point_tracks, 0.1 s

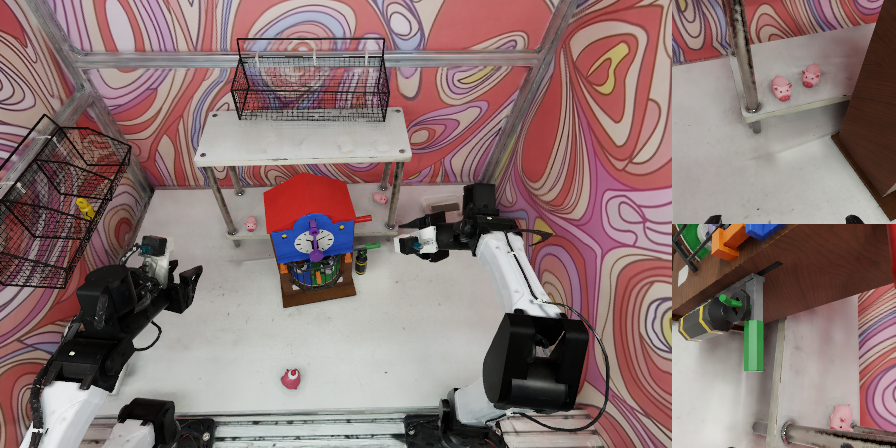R 161 28 816, -69 3 72, -13 -99 -9, 39. L -309 92 722, 22 -42 88, 97 18 -16, 50. Camera 873, -1 -63 -78
0: (453.7, 235.9, 0.730)
1: (406.8, 248.5, 0.819)
2: (404.0, 223.3, 0.814)
10: (144.3, 305.8, 0.616)
11: (200.8, 272.5, 0.716)
12: (170.2, 265.6, 0.727)

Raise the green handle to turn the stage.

0: (453.6, 237.7, 0.721)
1: (406.2, 251.3, 0.809)
2: (402.7, 225.8, 0.804)
10: (144.2, 305.8, 0.616)
11: (200.9, 272.5, 0.716)
12: (170.0, 265.6, 0.727)
